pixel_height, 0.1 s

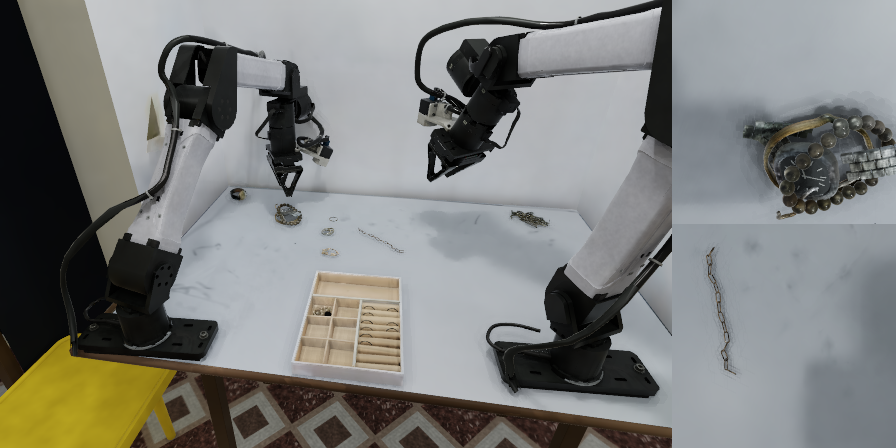R 196 289 704, -25 87 42, 86 0 52, 40. L -119 389 871, 0 100 -2, 33 -1 -94, 61. Camera 467, 0 49 87, 100 0 0

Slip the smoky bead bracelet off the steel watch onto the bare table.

R441173178500500500501 L285188071500500500495
